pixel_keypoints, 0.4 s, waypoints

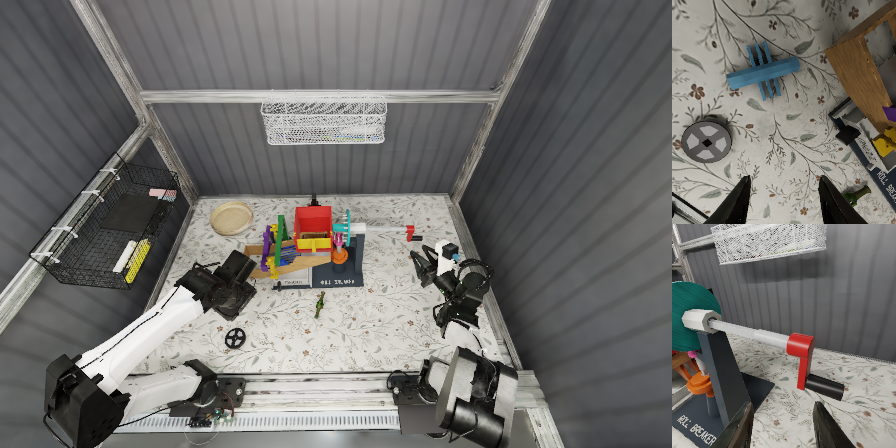R 244 81 803, -48 -69 54, 87 -33 35, 42. L -272 224 801, -4 36 93, 58 -75 32, 47. Camera 894, -1 -63 -78

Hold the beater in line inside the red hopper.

R614591513577546502592539522 L378598554405600540388632532
